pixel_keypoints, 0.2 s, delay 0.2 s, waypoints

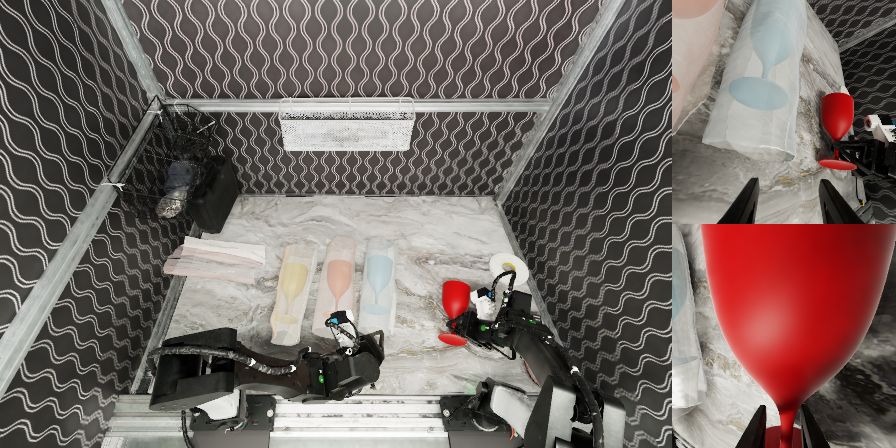R 331 287 879, -47 16 87, 79 51 33, 27. L 95 288 801, 53 -27 80, 68 -44 -59, 41. Camera 908, 0 -63 -78

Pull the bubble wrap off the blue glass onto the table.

R656661500611647499624659502 L520719497557673486537680496
